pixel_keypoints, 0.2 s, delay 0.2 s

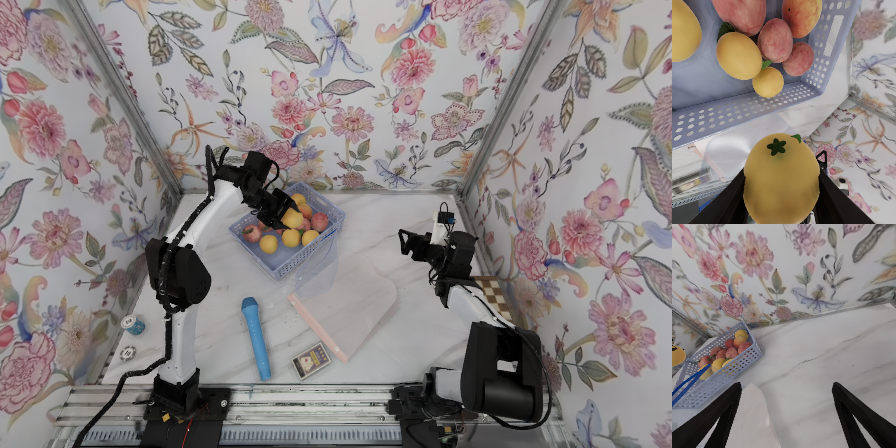R 230 32 881, -32 -49 81, 90 10 42, 94. L -128 -15 900, 56 39 73, 56 -83 2, 51. Camera 880, 0 -64 -77

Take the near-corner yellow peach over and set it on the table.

R590511517542491429554495495 L457454510502457441496487447
